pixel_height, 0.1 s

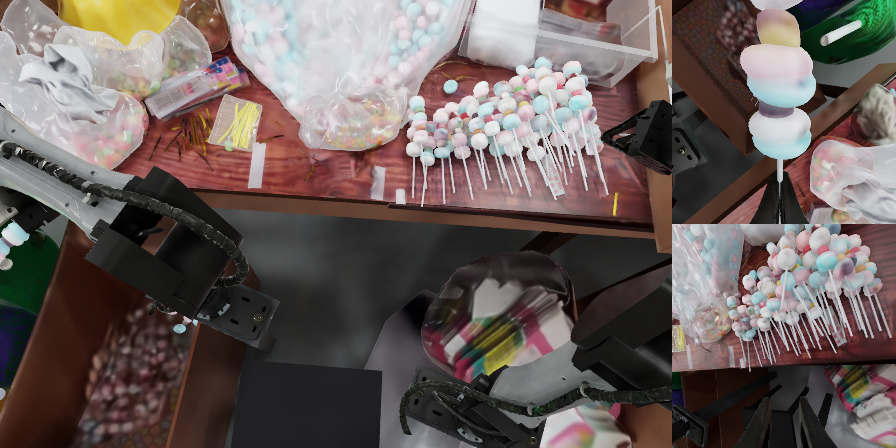R 381 573 331, -28 82 49, 88 43 -21, 22. L -417 631 247, -27 96 -2, -73 -19 66, 3. Camera 814, 0 94 34, 100 0 0

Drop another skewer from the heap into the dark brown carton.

R617140241500500500501 L042212188503499500499
